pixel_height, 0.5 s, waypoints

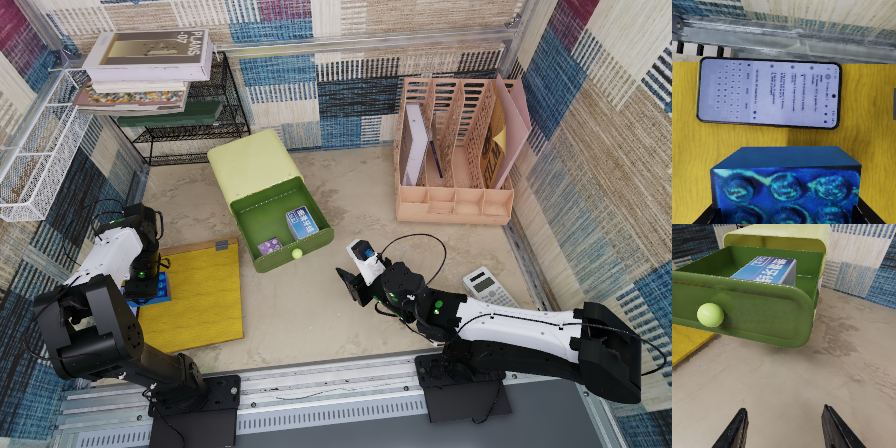R 14 727 368, -65 32 69, 73 -1 69, 50. L -490 800 345, -42 90 -11, -22 2 98, 65. Camera 901, -2 84 55, 100 2 0

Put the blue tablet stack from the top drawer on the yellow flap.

R349264173500500500501 L144292094496499499459
